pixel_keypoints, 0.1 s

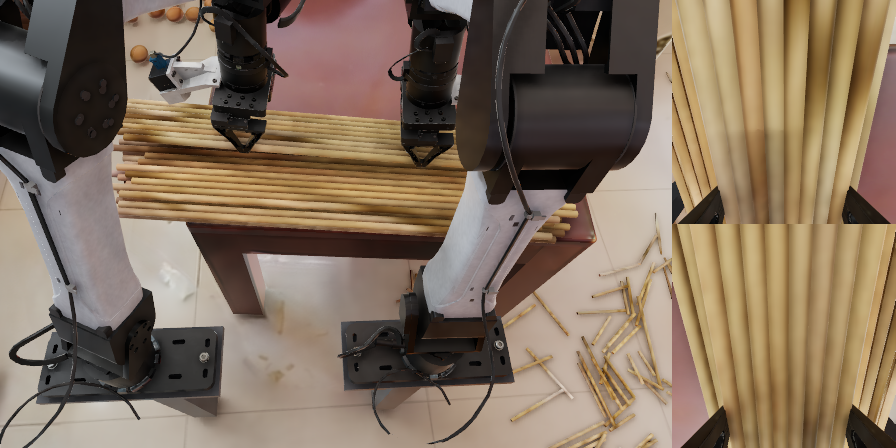R 120 -120 670, 5 51 86, -6 86 -50, 73. L -124 -139 664, -11 50 86, 6 -86 50, 73. Camera 608, 4 -46 -89

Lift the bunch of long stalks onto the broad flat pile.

R603288487587347488589419497 L410270493420331493412404501
